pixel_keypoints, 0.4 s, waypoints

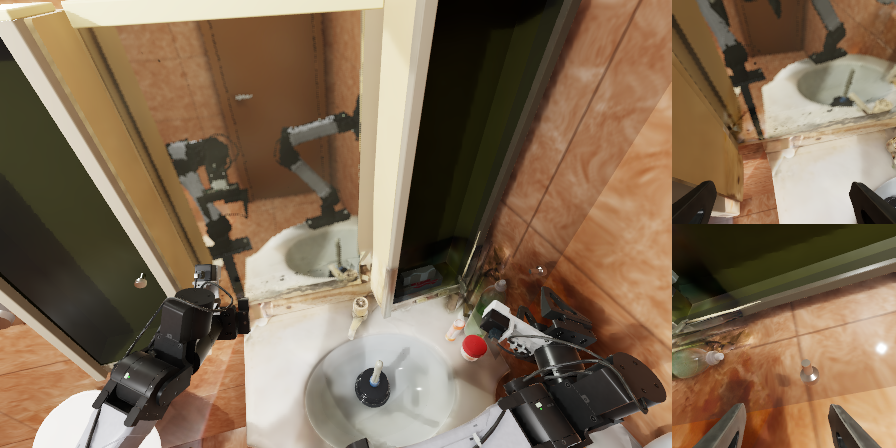R 357 141 546, 18 -62 77, 25 -72 -64, 57. L -240 168 652, -3 -21 98, 100 -2 2, 92. Camera 895, -1 -71 -71

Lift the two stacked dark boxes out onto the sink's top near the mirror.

R665687592639629584681609601 L366665500
